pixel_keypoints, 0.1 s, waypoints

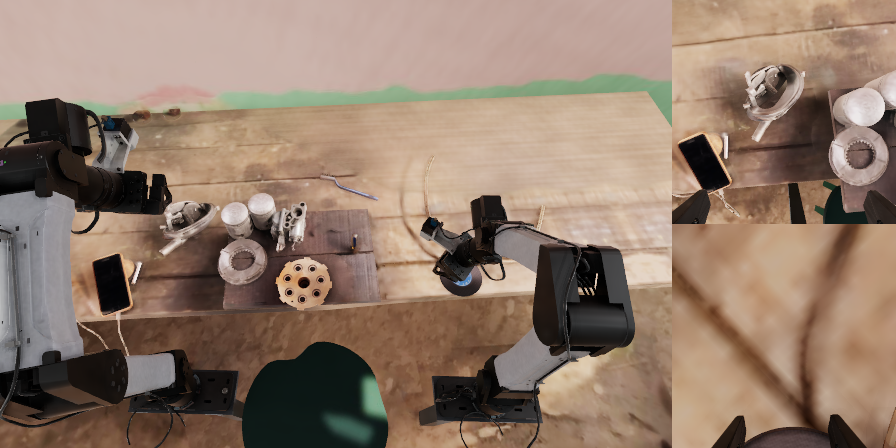R 262 96 935, -31 30 90, 63 -65 43, 52. L -346 -47 675, 3 5 100, 100 3 -3, 95. Camera 872, 0 -50 -86

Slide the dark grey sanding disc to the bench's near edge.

R650527431608560441621531439 L262446500
